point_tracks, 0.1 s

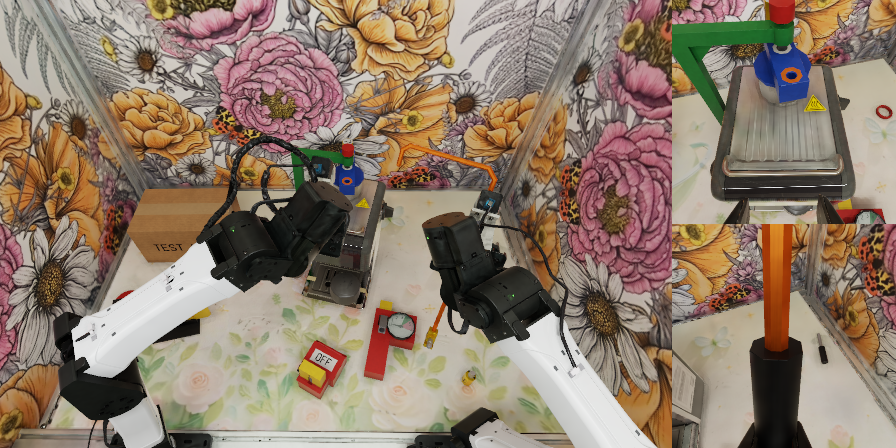R 235 33 663, 36 -31 88, 91 33 -26, 18. L -19 -12 664, 23 -29 93, 96 21 -17, 39. Camera 883, -1 -64 -77
0: (465.1, 271.4, 0.557)
1: (458.7, 239.3, 0.668)
2: (480.1, 246.7, 0.658)
10: (304.2, 239.5, 0.552)
11: (341.1, 220.8, 0.659)
12: (309.0, 214.0, 0.669)

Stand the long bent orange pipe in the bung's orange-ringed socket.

0: (452.6, 258.3, 0.572)
1: (456.5, 216.3, 0.666)
2: (467.8, 220.0, 0.662)
10: (310.2, 240.3, 0.559)
11: (346.3, 220.8, 0.665)
12: (313.9, 214.0, 0.675)
